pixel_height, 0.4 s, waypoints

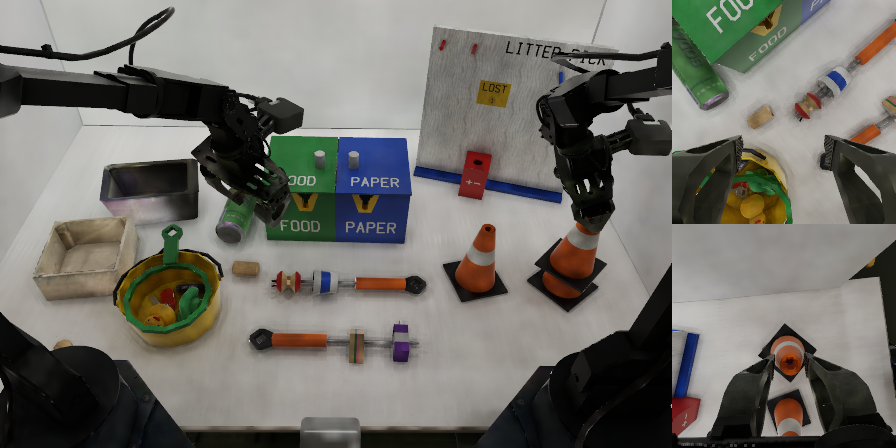R 381 537 562, 45 89 -5, -11 -1 -99, 32. L -120 516 559, 10 97 20, 75 6 -65, 66. Camera 697, 0 70 72, 100 0 0

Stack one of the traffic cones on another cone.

R590223148500499500495 L257210181500500500500
